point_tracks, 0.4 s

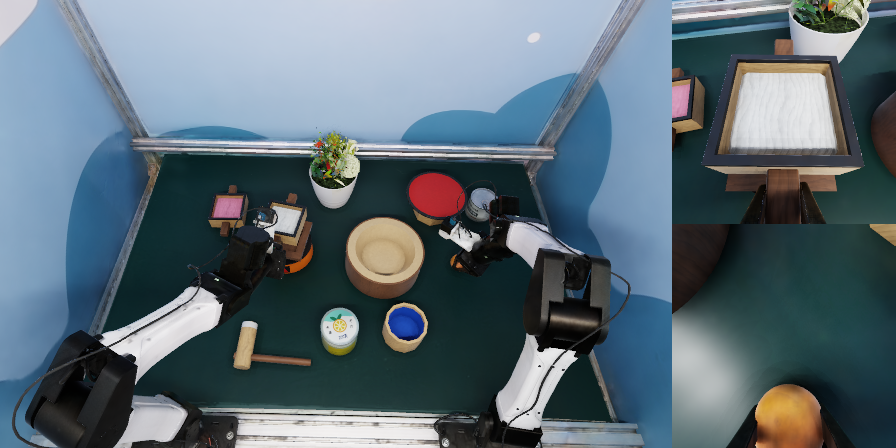R 321 97 1000, -28 33 90, 66 -62 43, 36. L -142 48 888, 19 -33 92, 97 20 -13, 20. Camera 901, 1 -56 -83
0: (490.0, 249.1, 0.891)
1: (454.8, 269.0, 0.988)
2: (466.1, 254.7, 1.012)
10: (253.6, 267.9, 0.777)
11: (282.3, 247.0, 0.885)
12: (265.8, 243.3, 0.890)

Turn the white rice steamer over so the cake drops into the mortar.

0: (489.9, 249.3, 0.892)
1: (451.4, 273.4, 0.981)
2: (469.1, 250.9, 1.019)
10: (252.3, 270.1, 0.778)
11: (278.2, 249.0, 0.888)
12: (270.0, 246.9, 0.891)
